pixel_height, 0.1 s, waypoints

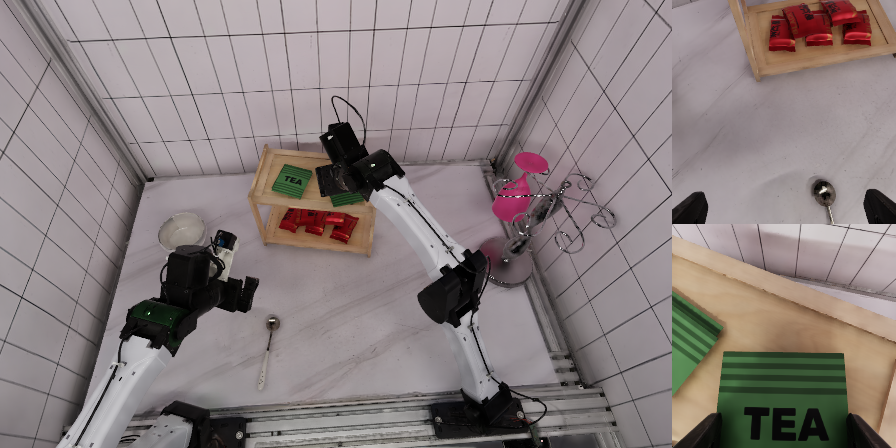R 5 691 602, -17 75 64, 96 -1 26, 73. L -219 737 364, 22 72 66, 95 0 -31, 91. Camera 948, 0 83 56, 100 1 0

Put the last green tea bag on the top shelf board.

R341176263501500501489 L235277211499500500501
